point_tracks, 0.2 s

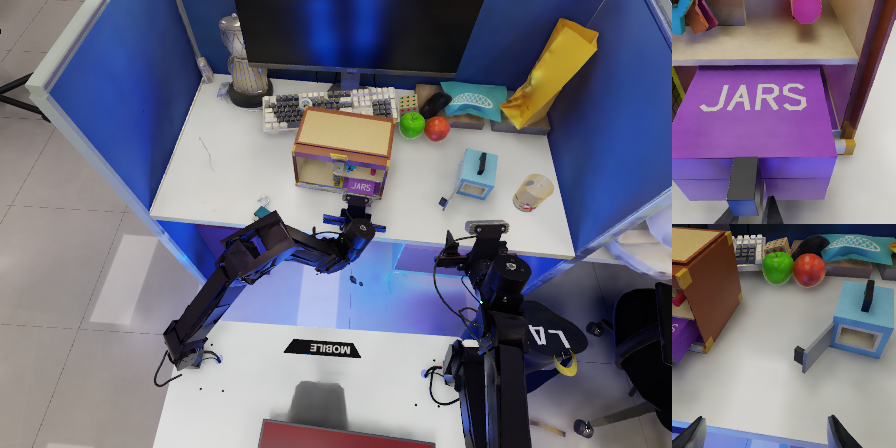R 281 23 804, -7 -67 74, 100 -4 6, 57. L 61 -48 1029, 17 -65 74, 98 16 -8, 12. Camera 908, 2 -48 -88
0: (483.7, 276.4, 0.715)
1: (446.4, 235.2, 0.801)
2: (480.1, 233.7, 0.806)
10: (351.9, 235.8, 0.941)
11: (363.2, 208.0, 1.028)
12: (352.0, 206.2, 1.031)

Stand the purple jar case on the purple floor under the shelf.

0: (483.7, 276.4, 0.715)
1: (446.2, 235.2, 0.801)
2: (480.4, 233.7, 0.806)
10: (352.3, 233.5, 0.944)
11: (361.5, 205.7, 1.032)
12: (354.5, 204.6, 1.034)
